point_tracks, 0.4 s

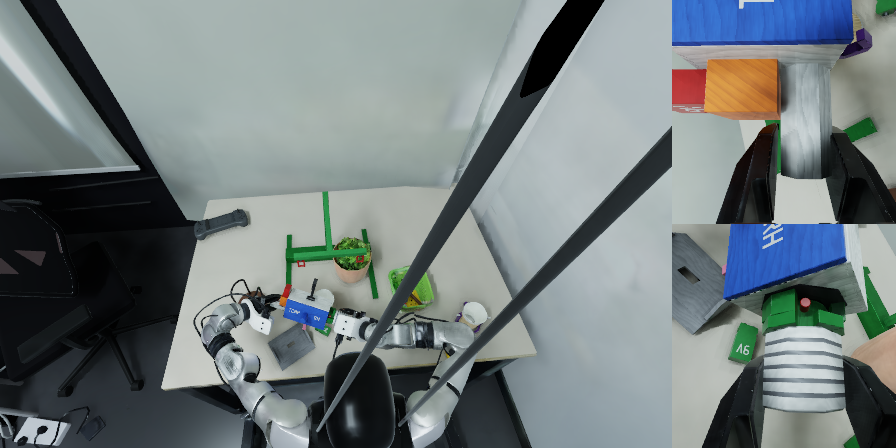R 14 281 906, -63 -6 77, 29 -95 16, 40. L -174 236 933, 70 -10 70, -24 89 38, 24. Camera 1023, -1 -62 -78
0: (369.9, 332.5, 0.814)
1: (337.9, 328.9, 0.902)
2: (343.7, 308.8, 0.911)
10: (242.6, 313.7, 0.849)
11: (277.5, 307.2, 0.941)
12: (280.0, 295.6, 0.925)

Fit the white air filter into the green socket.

0: (371.5, 323.8, 0.820)
1: (338.9, 322.2, 0.900)
2: (340.8, 315.5, 0.909)
10: (243.2, 313.3, 0.849)
11: (278.8, 303.9, 0.937)
12: (280.0, 298.7, 0.929)
